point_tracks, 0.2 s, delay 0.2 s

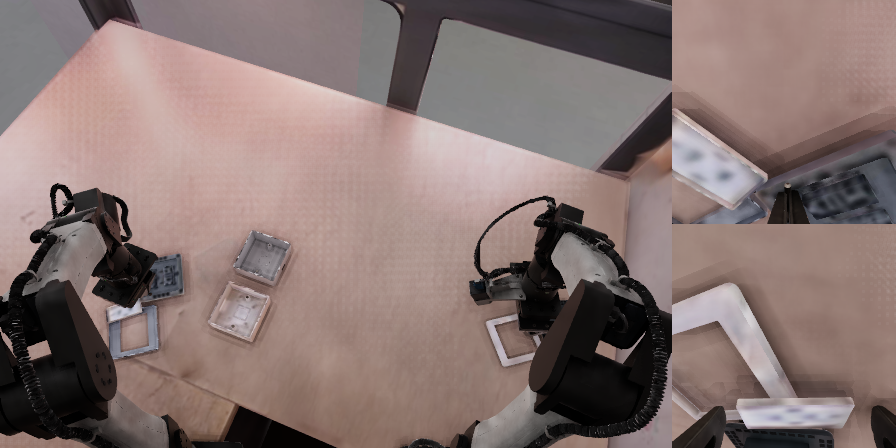R 363 163 848, 12 58 81, 10 -82 57, 88. L -364 125 839, -3 47 88, 36 -82 44, 2. Camera 839, 2 -46 -89
0: (542.8, 279.7, 0.751)
1: (530.7, 336.9, 0.817)
2: (522.5, 284.4, 0.879)
10: (117.1, 265.8, 0.733)
11: (146.2, 285.1, 0.844)
12: (139.7, 295.5, 0.834)

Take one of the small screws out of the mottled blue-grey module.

0: (541.5, 281.5, 0.755)
1: (529.0, 338.4, 0.822)
2: (520.9, 285.8, 0.883)
10: (104.4, 254.6, 0.687)
11: (137.0, 278.1, 0.797)
12: (130.6, 287.9, 0.788)
